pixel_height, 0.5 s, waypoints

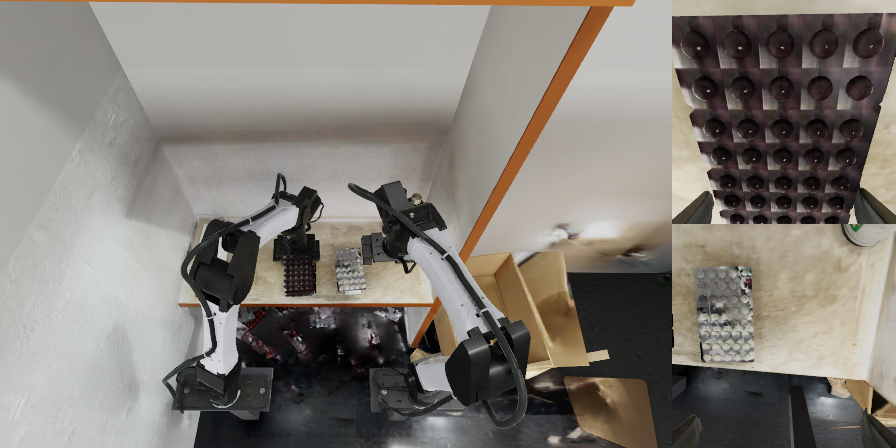R 128 748 425, -2 96 29, 100 0 8, 91. L -102 903 492, -1 100 -3, 100 1 5, 78. Camera 1310, 0 82 57, 100 -1 0

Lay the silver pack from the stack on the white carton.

R388255561499500500501 L300262405501502500489
